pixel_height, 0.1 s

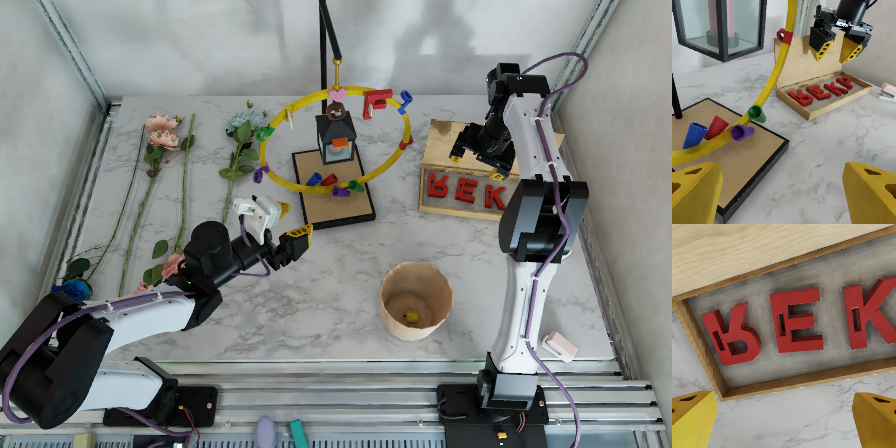R 305 833 624, -6 99 10, 91 10 -41, 69. L -67 769 455, 75 11 65, 66 -14 -74, 59. Camera 950, 1 87 50, 100 -1 0

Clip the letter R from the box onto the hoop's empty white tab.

R473155154506551506501 L292221231503547497504
